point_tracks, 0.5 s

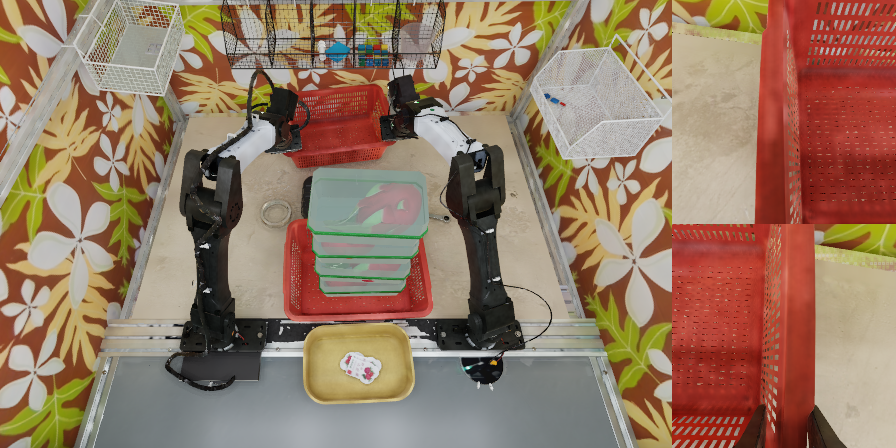R 168 -275 1058, -8 -8 99, 99 -13 7, 26. L -151 -236 1037, -6 -8 100, 99 -13 4, 28. Camera 887, -1 -49 -87
0: (402.9, 123.8, 0.939)
1: (384.6, 132.6, 1.057)
2: (399.7, 130.9, 1.060)
10: (280.4, 136.6, 0.917)
11: (292.7, 142.4, 1.038)
12: (276.3, 144.4, 1.036)

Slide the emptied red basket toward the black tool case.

0: (403.4, 124.3, 0.940)
1: (387.0, 133.2, 1.058)
2: (398.7, 131.8, 1.060)
10: (280.3, 136.7, 0.917)
11: (289.7, 143.1, 1.037)
12: (278.7, 144.5, 1.036)
